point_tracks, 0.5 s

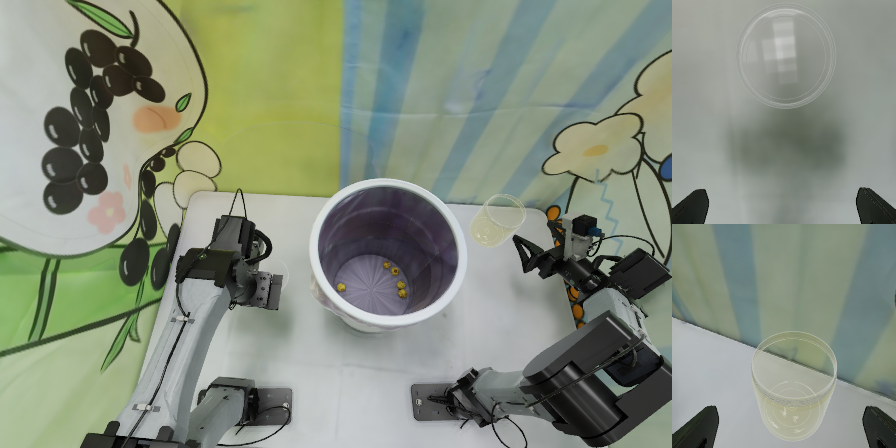R 436 19 737, -37 -66 65, 93 -33 18, 92. L -176 148 714, 0 35 94, 100 8 -3, 92. Camera 820, 0 -46 -89
0: (581.6, 274.5, 0.659)
1: (514.3, 241.4, 0.727)
2: (556.1, 224.2, 0.747)
10: (237.0, 283.9, 0.601)
11: (279.0, 296.3, 0.712)
12: (226.9, 291.8, 0.716)

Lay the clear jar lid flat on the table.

0: (581.6, 274.5, 0.659)
1: (514.2, 241.4, 0.727)
2: (556.1, 224.2, 0.747)
10: (234.3, 280.7, 0.584)
11: (278.7, 291.2, 0.696)
12: (225.3, 286.7, 0.700)
